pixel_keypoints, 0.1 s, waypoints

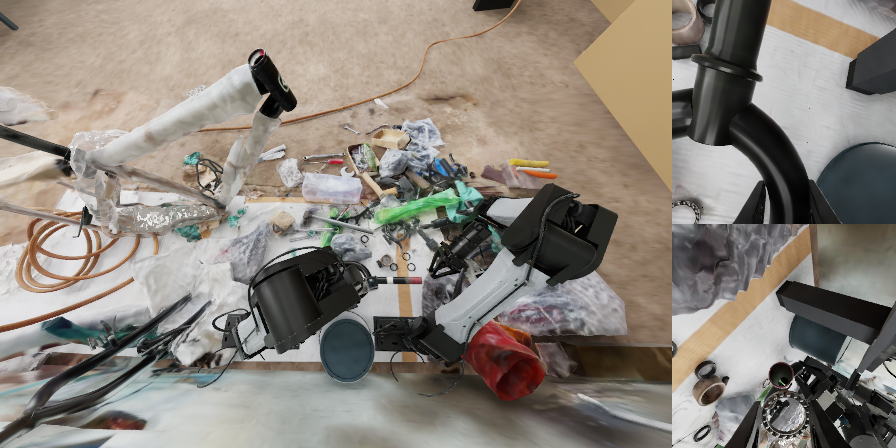R 317 155 613, -53 76 39, -28 28 -92, 35. L 73 253 674, 53 36 76, 20 82 -53, 31. Camera 799, -1 -36 -93

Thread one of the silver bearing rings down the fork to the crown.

R631549516596574508598585523 L503603498521611512520602487
